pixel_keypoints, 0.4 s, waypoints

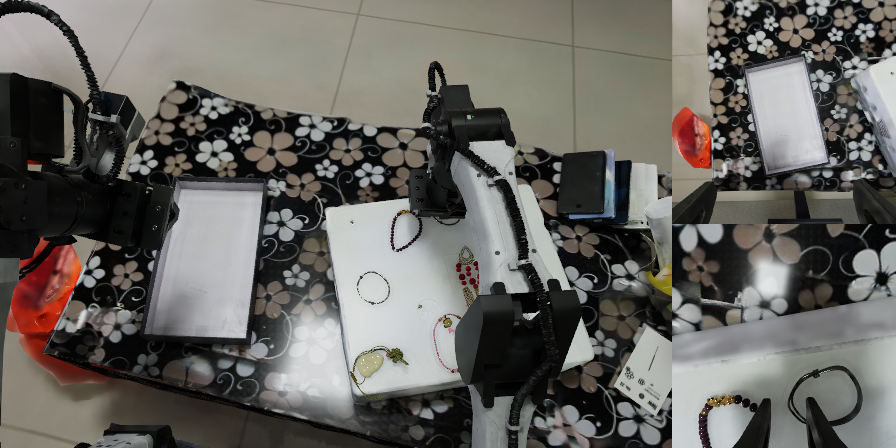R 162 -19 793, -1 37 93, 100 4 0, 25. L -239 -22 559, 10 -4 99, 97 22 -9, 94. Camera 812, 0 -45 -89

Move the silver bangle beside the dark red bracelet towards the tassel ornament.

R610427486581469491604471492 L232472500
